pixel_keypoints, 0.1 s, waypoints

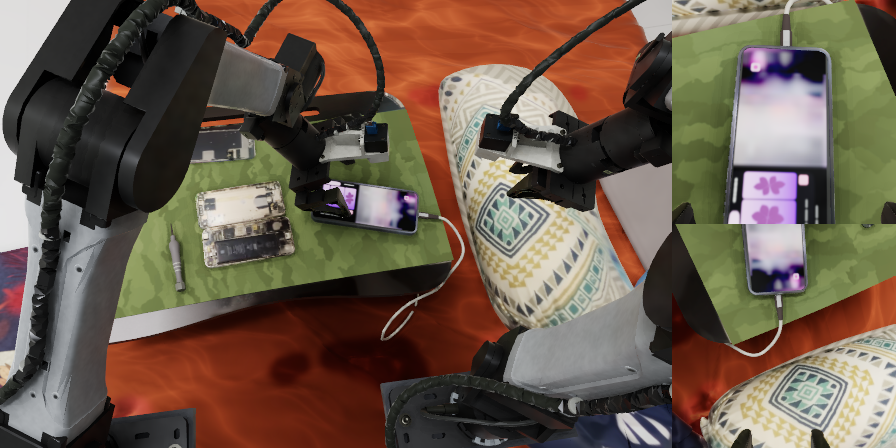R 231 -54 598, -36 19 91, 21 -94 28, 30. L 14 -59 716, 56 44 71, -9 88 -48, 92. Camera 689, 7 -43 -90

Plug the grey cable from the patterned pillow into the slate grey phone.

R763389500680461501683413499 L462364486510483480519385481
